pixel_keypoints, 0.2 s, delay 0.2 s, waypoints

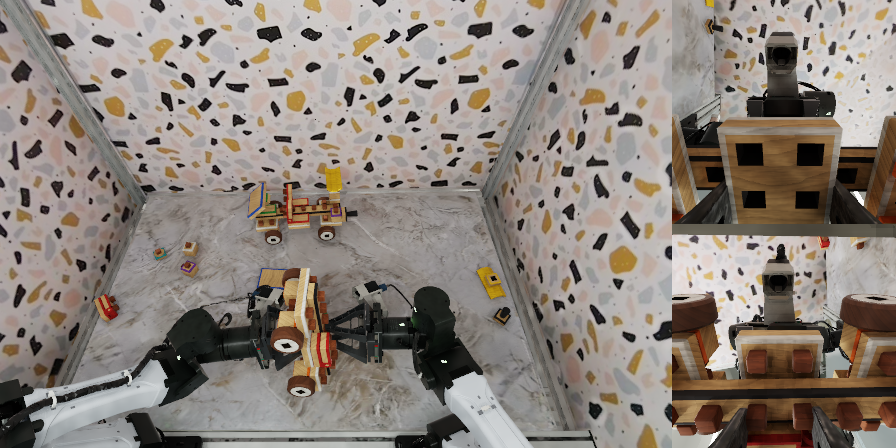R -6 200 678, -100 3 8, 8 75 66, 45. L -57 203 681, 99 -11 2, -7 -75 -66, 63. Camera 907, -3 -63 -77

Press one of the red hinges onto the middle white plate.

R561665497494662518495671474 L407678492471659508474678469
